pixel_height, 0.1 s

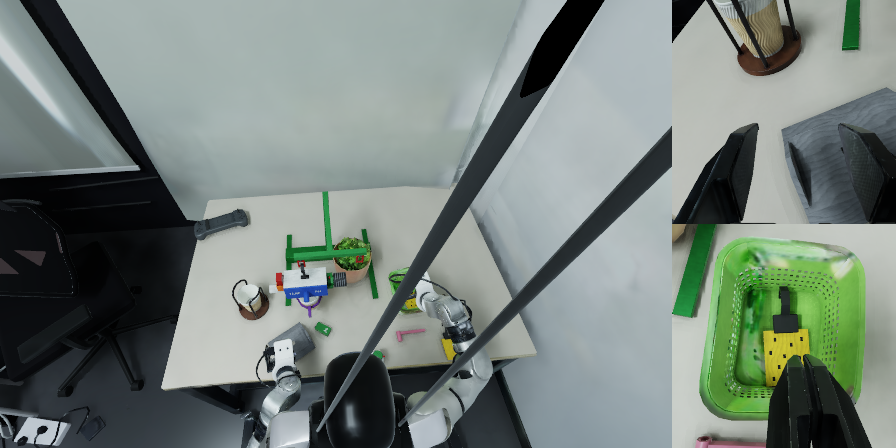R 253 913 438, -2 78 62, 96 -16 23, 0. L -186 944 287, -39 47 79, 92 25 30, 50. Camera 1023, -1 78 62, 100 1 0

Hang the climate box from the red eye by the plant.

R418293109500500500500 L275340088506513517501
